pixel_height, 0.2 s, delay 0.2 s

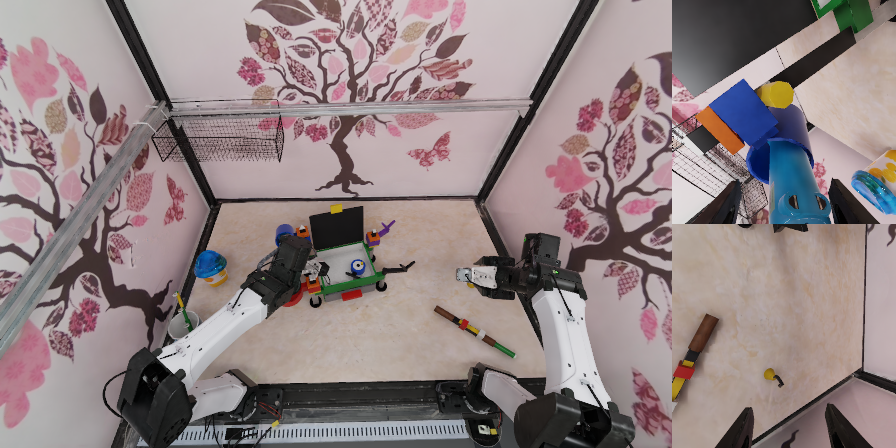R 381 683 389, -20 81 55, 8 -55 83, 54. L -147 659 466, -19 46 87, -39 77 -50, 62. Camera 888, -1 77 64, 100 1 0

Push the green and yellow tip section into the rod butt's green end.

R474284177482512499494 L284251260504498498501
